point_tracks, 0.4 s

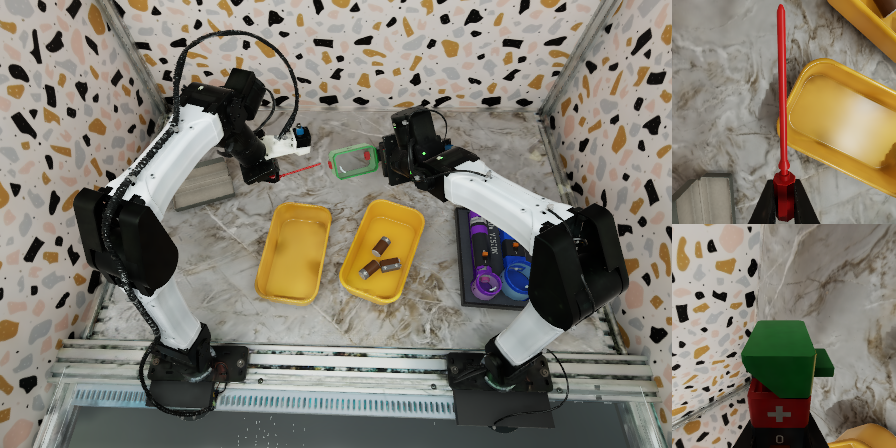R 110 -156 841, -25 -30 92, 18 92 35, 27. L -131 -101 807, 30 35 89, 31 84 -44, 13. Camera 842, -2 -50 -87
0: (409.0, 161.3, 0.731)
1: (384.3, 142.5, 0.833)
2: (387.3, 163.5, 0.849)
10: (244.7, 145.8, 0.701)
11: (275.6, 182.3, 0.800)
12: (271.8, 170.0, 0.815)

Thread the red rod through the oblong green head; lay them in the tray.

0: (409.0, 161.3, 0.731)
1: (384.8, 145.6, 0.835)
2: (386.9, 160.6, 0.847)
10: (244.3, 146.4, 0.700)
11: (274.7, 180.3, 0.802)
12: (272.4, 172.8, 0.811)
